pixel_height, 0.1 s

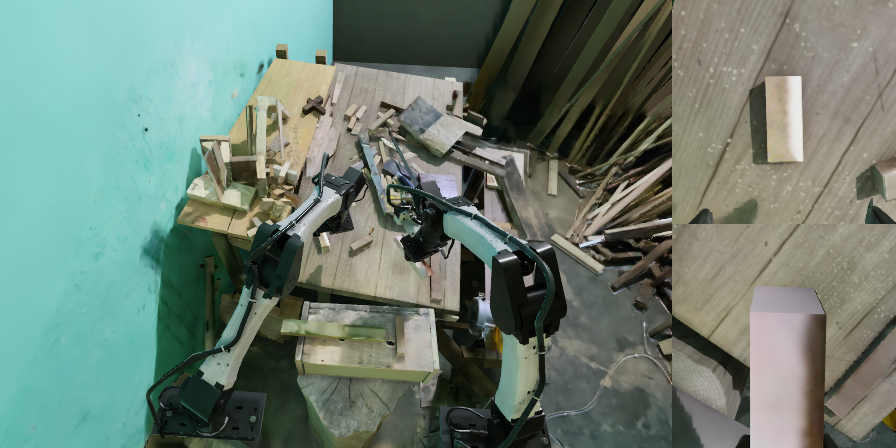R 210 895 519, -14 98 16, 86 4 50, 27. L -10 955 630, -14 97 22, 96 7 28, 66. Camera 1076, 1 83 56, 100 -1 0

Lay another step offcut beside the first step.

R415258206503513500484 L328231122500500500501
